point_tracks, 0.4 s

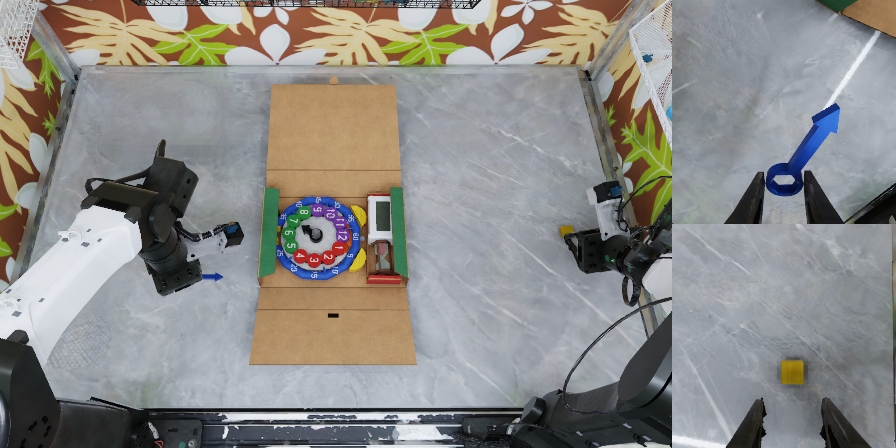R 440 24 876, -11 -23 97, 99 -16 7, 42. L -249 84 804, -2 41 91, 43 83 -36, 24. Camera 854, 0 -41 -91
0: (627.8, 256.8, 0.760)
1: (565.4, 239.9, 0.874)
2: (598.2, 234.4, 0.878)
10: (162.5, 248.2, 0.694)
11: (188.7, 286.6, 0.796)
12: (180.1, 263.4, 0.812)

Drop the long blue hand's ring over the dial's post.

0: (627.7, 256.9, 0.760)
1: (565.3, 239.8, 0.874)
2: (598.3, 234.3, 0.878)
10: (198.4, 226.8, 0.699)
11: (217.2, 262.9, 0.804)
12: (216.1, 251.8, 0.812)
